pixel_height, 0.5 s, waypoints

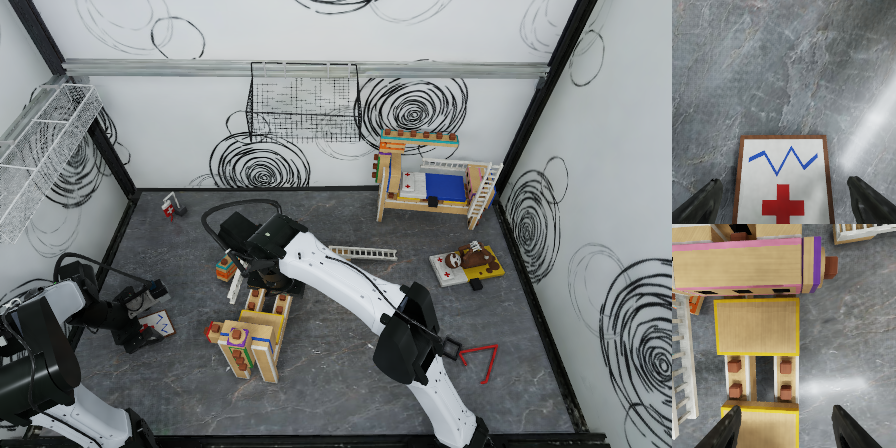R -106 715 428, -2 95 32, 98 8 -16, 61. L -423 858 407, 37 88 29, 57 3 -82, 89. Camera 897, 1 77 64, 100 -1 0

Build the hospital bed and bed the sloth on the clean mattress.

R281283182500500500501 L157324019499499498501
